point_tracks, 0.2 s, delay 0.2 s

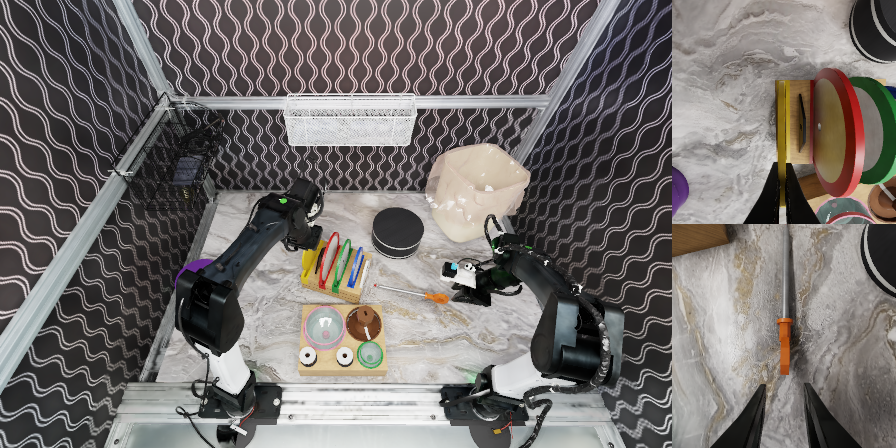R 344 199 859, -46 46 76, 26 -75 61, 32. L -81 55 851, 12 35 93, 95 24 -21, 5. Camera 870, -1 -63 -77
0: (491.8, 280.2, 0.768)
1: (456.0, 301.7, 0.844)
2: (456.3, 285.4, 0.875)
10: (297.4, 229.3, 0.740)
11: (311.4, 244.4, 0.849)
12: (303.3, 242.2, 0.854)

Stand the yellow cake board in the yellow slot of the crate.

0: (491.8, 280.2, 0.768)
1: (456.0, 301.9, 0.843)
2: (456.3, 285.2, 0.876)
10: (297.7, 230.5, 0.743)
11: (311.1, 244.8, 0.853)
12: (304.6, 243.1, 0.857)
